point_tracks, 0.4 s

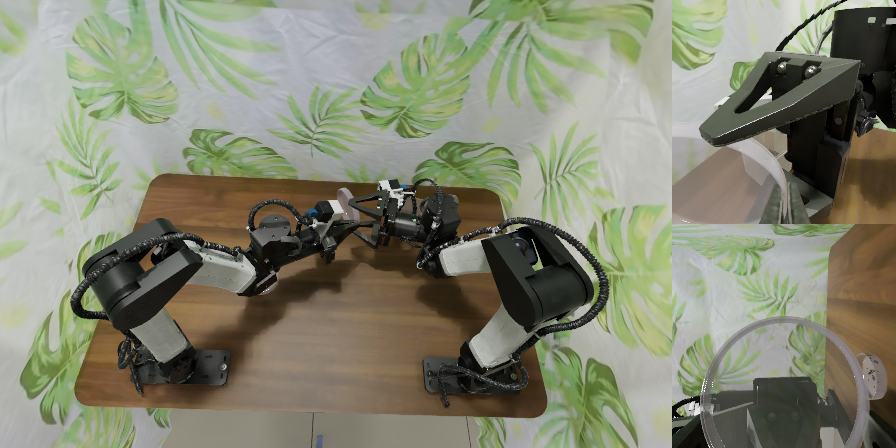R 37 -19 780, -97 -21 11, -1 53 85, 90. L 38 3 767, 91 -33 26, 42 78 -46, 3. Camera 835, 3 -51 -86
0: (407.8, 226.6, 0.767)
1: (354.6, 200.4, 0.734)
2: (351.8, 228.5, 0.827)
10: (301.5, 244.4, 0.736)
11: (356.0, 229.4, 0.762)
12: (351.3, 221.0, 0.772)

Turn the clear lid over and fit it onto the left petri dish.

0: (407.8, 227.1, 0.767)
1: (354.5, 201.5, 0.735)
2: (351.8, 228.6, 0.825)
10: (301.6, 244.6, 0.736)
11: (357.9, 232.5, 0.757)
12: (349.8, 217.9, 0.775)
